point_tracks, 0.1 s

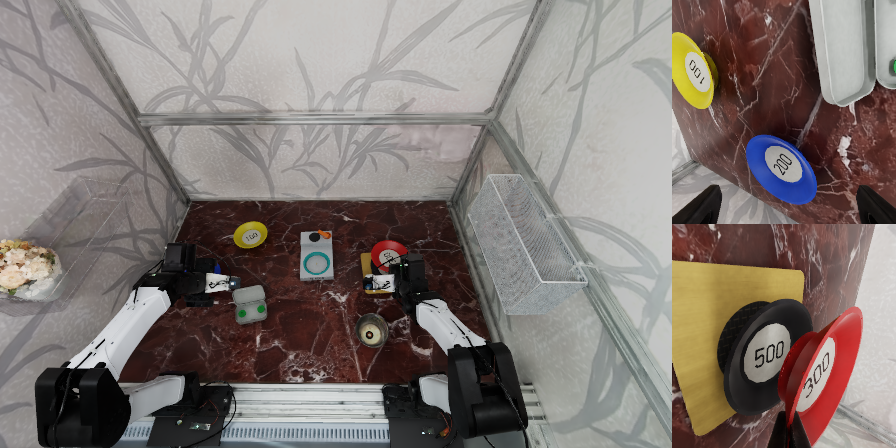R 188 152 914, -7 -16 98, -9 -98 -17, 3. L -378 174 866, 2 16 99, -1 99 -16, 89. Camera 905, -1 -63 -78
0: (406.6, 285.4, 0.796)
1: (395.0, 275.0, 0.916)
2: (394.6, 268.0, 0.912)
10: (190.8, 283.0, 0.748)
11: (209.9, 300.0, 0.857)
12: (212.8, 263.3, 0.875)

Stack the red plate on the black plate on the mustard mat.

0: (406.6, 285.5, 0.796)
1: (395.0, 274.5, 0.915)
2: (394.7, 268.5, 0.912)
10: (190.9, 283.0, 0.748)
11: (209.9, 299.9, 0.858)
12: (212.8, 263.4, 0.875)
